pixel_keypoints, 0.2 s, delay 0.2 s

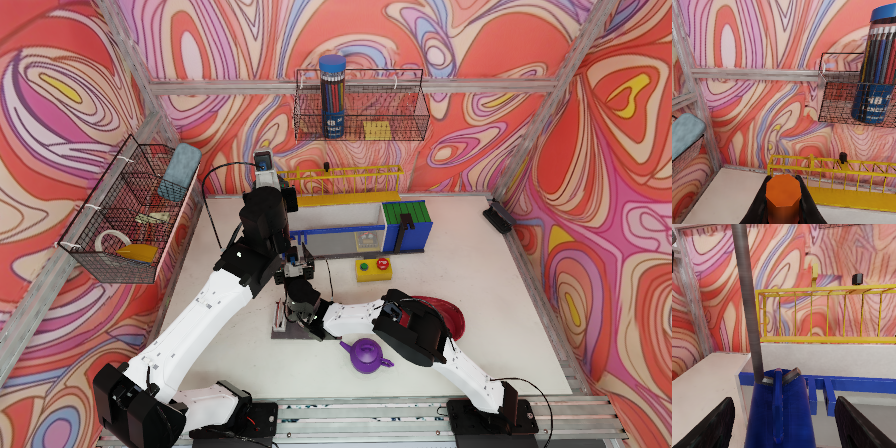R -126 67 863, -20 -81 55, 98 -13 16, 68. L -144 -106 678, -18 -76 62, 98 -14 12, 17. Camera 891, 0 -64 -77

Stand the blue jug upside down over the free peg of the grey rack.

R460598517440544518467537516 L437488500439426499429428501
